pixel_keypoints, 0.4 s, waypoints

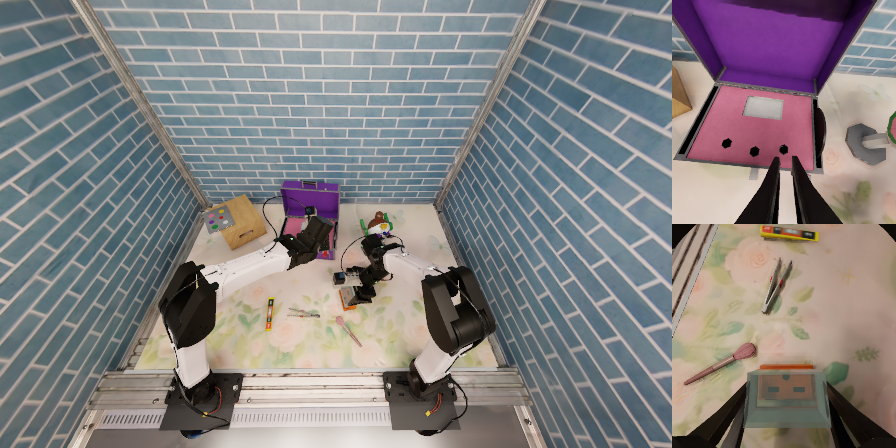R 42 237 769, -58 63 52, -22 -73 65, 73. L -70 41 809, 4 -19 98, 99 -9 -6, 13. Camera 801, 1 -64 -77

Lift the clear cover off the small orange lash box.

R550563522524598539523566528 L436538461454507451441522469
